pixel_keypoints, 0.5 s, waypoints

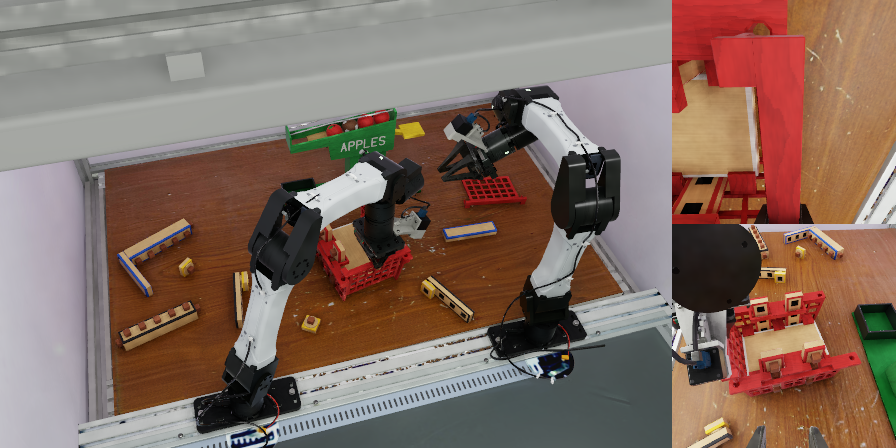R 228 -107 1329, -85 45 26, -19 -73 66, 24. L 84 77 1334, 0 69 72, 45 64 -62, 12. Camera 1164, 1 -67 -74

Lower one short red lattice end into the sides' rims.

R663381500613436499606411502 L544502506543566509538556503
